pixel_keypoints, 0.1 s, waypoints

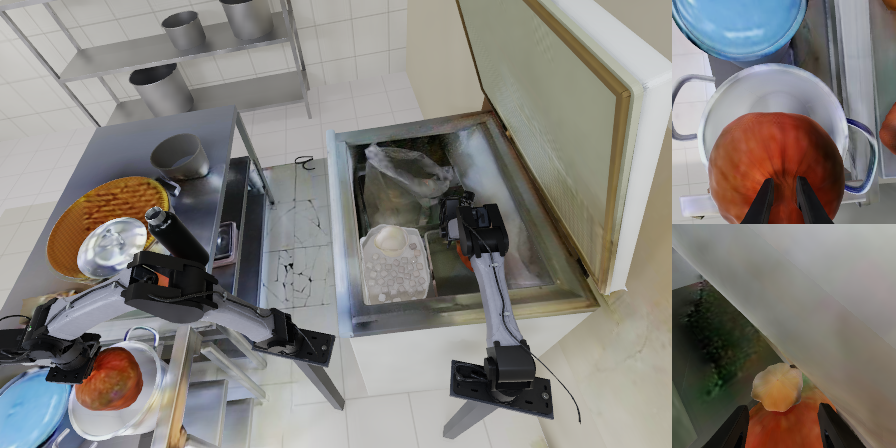R 486 -13 1244, 67 -15 72, 73 27 -63, 51. L -578 328 796, -29 56 78, 1 -81 59, 18. Camera 1243, -14 -59 -80

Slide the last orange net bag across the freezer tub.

R621501509625492508642498514 L250695540262709527259721540
